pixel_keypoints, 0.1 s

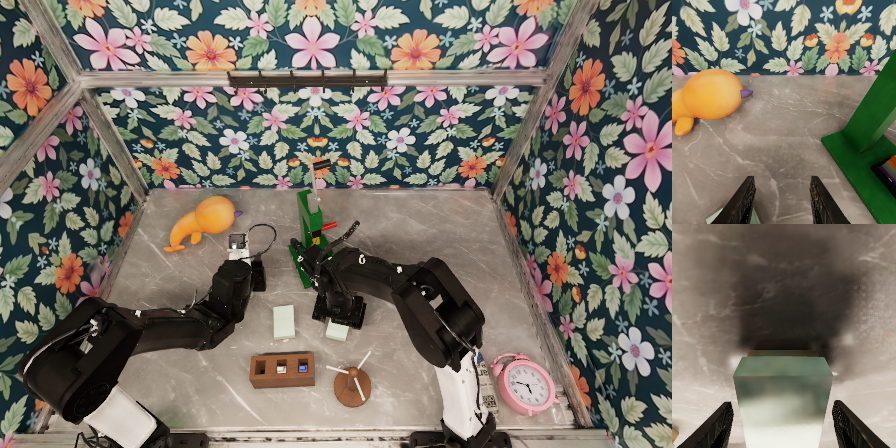R 9 239 915, 1 63 77, 97 17 -15, 70. L -210 81 914, 1 -52 86, 100 1 -1, 40. Camera 885, -1 -64 -77

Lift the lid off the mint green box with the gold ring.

R503610500487640500520651501 L404599500429550500402550500
